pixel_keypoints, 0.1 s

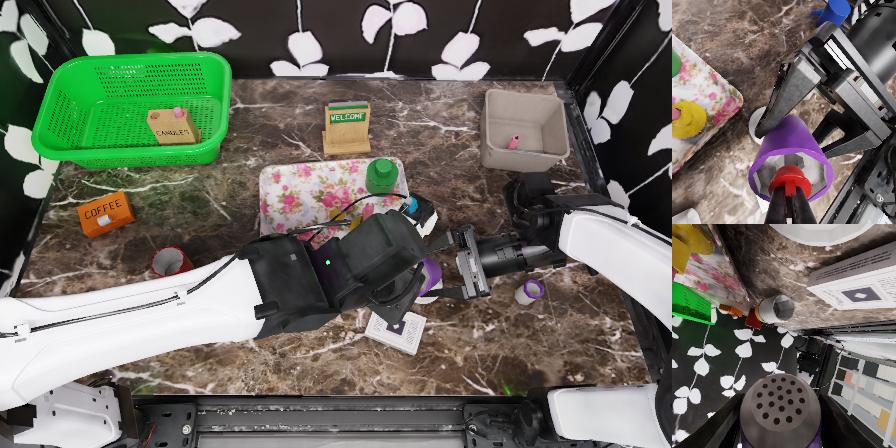R 133 76 625, -89 27 37, 21 96 -19, 51. L 95 71 569, 56 4 82, 71 49 -51, 5. Camera 719, 1 -45 -89

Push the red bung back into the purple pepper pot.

R668546500582546498592603502 L525587502575584503564573499
